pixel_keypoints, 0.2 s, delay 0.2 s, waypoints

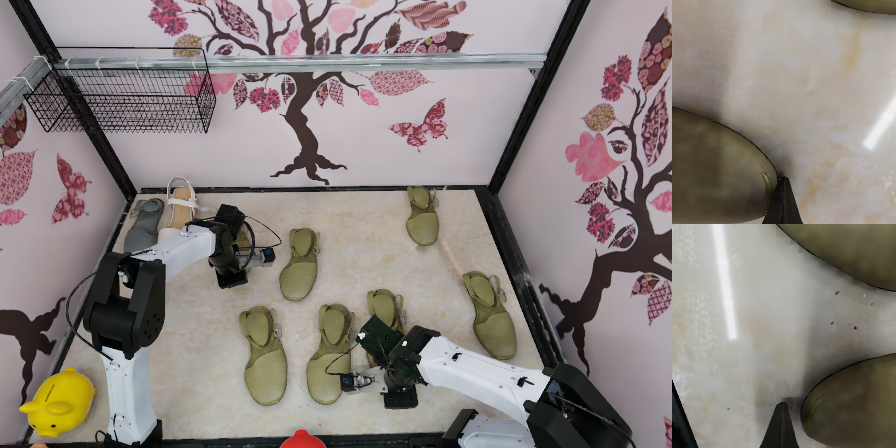R 119 358 825, -5 61 79, -5 -79 61, 0. L -259 144 1006, 3 50 86, 34 81 -48, 0. Camera 884, 1 -64 -77

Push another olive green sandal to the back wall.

R564720503555753501554739502 L389552501403588499401574503
